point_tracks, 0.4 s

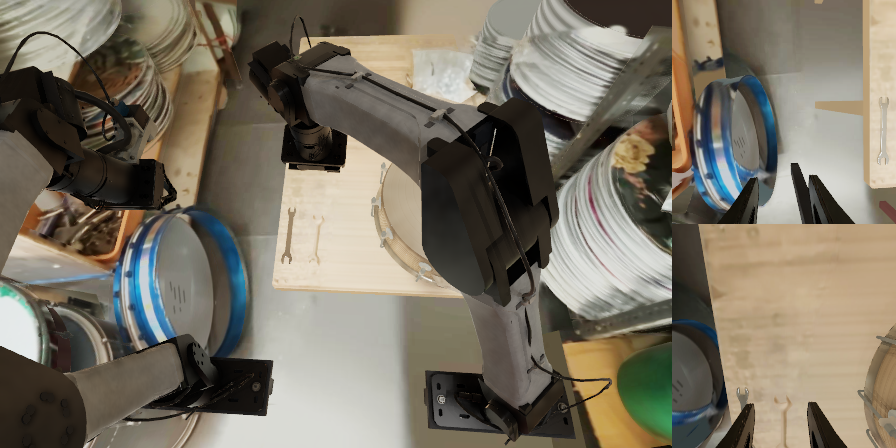R -31 -109 614, 4 20 98, 100 7 -5, 39. L -285 -48 539, 10 9 99, 99 1 -10, 37. Camera 603, -3 -44 -90
0: (312.3, 134.9, 0.497)
1: (303.3, 163.7, 0.616)
2: (335.2, 165.8, 0.613)
10: (100.6, 177.2, 0.421)
11: (176.8, 194.4, 0.536)
12: (143.4, 194.5, 0.542)

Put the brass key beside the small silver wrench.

0: (335.6, 108.7, 0.503)
1: (323.2, 134.2, 0.624)
2: (355.0, 136.6, 0.621)
10: (100.7, 177.4, 0.421)
11: (177.2, 194.5, 0.537)
12: (143.3, 194.7, 0.543)
